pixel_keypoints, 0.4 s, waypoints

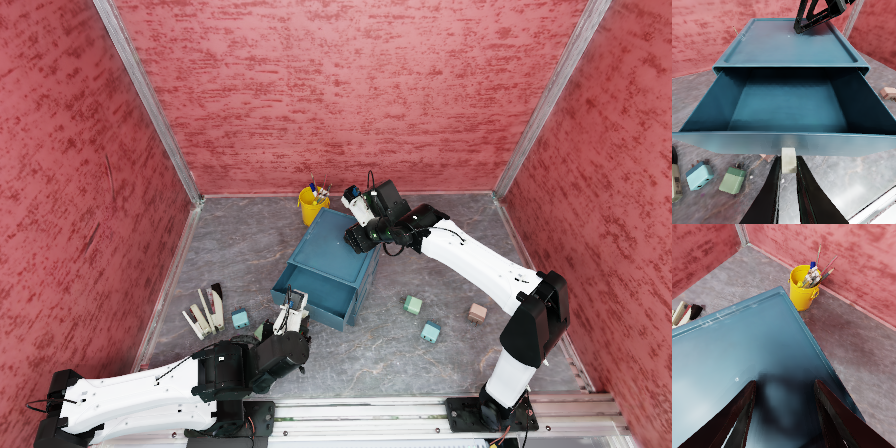R 53 23 825, -42 9 90, 76 -50 41, 57. L -76 215 727, 33 -29 90, 93 29 -24, 13. Camera 880, 0 -65 -76

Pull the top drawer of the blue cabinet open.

R547518515514538517533517513 L434712473465659479457654475
